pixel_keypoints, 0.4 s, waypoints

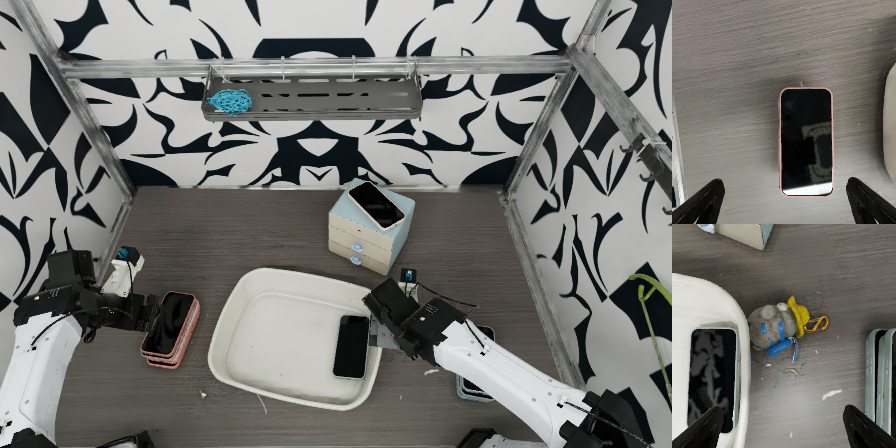R 135 214 821, 8 20 98, 99 7 -10, 84. L -406 170 821, 5 18 98, 99 14 -8, 90. Camera 910, 0 -62 -78

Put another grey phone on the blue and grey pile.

R513657516496650515543660508 L266627500329631500276618500
